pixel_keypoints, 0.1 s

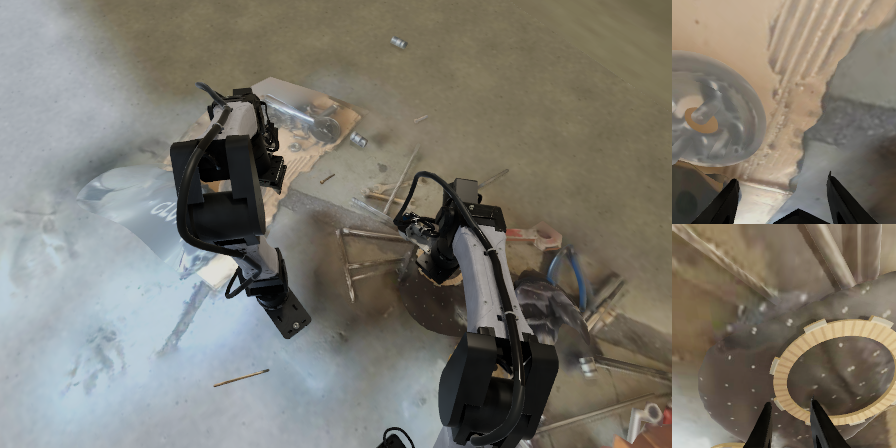R 210 95 778, 1 40 92, 72 -64 27, 25. L -166 -85 852, 3 44 90, 98 14 -10, 62. Camera 812, 0 -40 -92

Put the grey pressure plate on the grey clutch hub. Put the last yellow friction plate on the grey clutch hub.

R610543513588583510603560511 L407383494438430501401428494
